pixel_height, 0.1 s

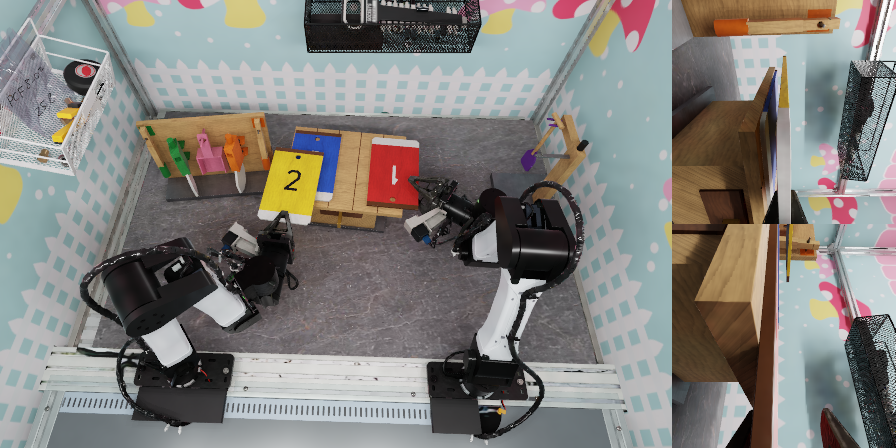R 176 781 534, -82 -2 57, 0 -100 -4, 38. L -114 772 446, 14 1 99, 1 -100 1, 4. Camera 922, 0 87 48, 100 0 0

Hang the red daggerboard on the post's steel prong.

R413186132496502501501 L284217151500500500496
